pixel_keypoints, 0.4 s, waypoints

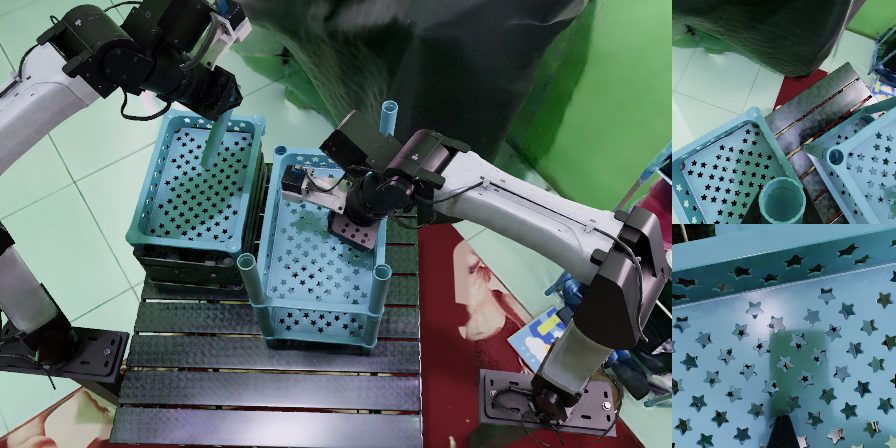R -3 6 860, -43 33 84, 27 -84 46, 0. L -154 -184 832, 38 1 93, 80 50 -33, 20. Camera 950, 1 -48 -88

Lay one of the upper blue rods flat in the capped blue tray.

R544481518507534517511518517 L370309620394375612383373598
